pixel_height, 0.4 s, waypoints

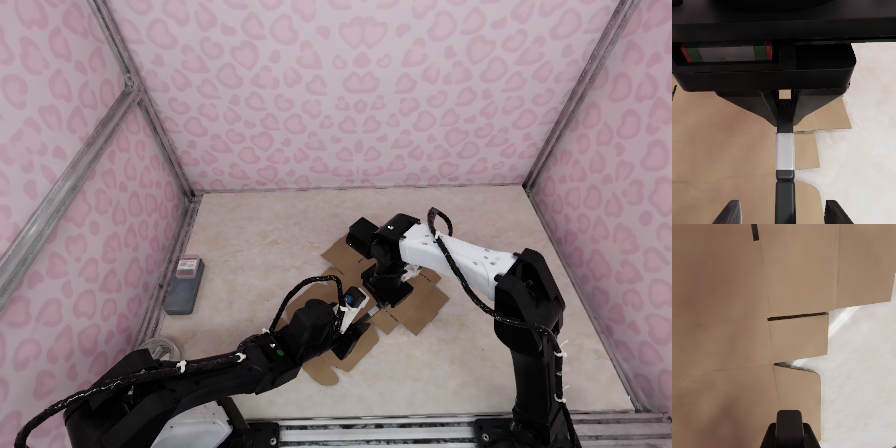R 98 766 403, -1 100 -4, 64 -2 -77, 11. L 35 749 351, 66 50 56, 64 1 -77, 46. Camera 866, -1 76 64, 100 2 0

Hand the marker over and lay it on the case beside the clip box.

R383302100500500500489 L368314101503501496499
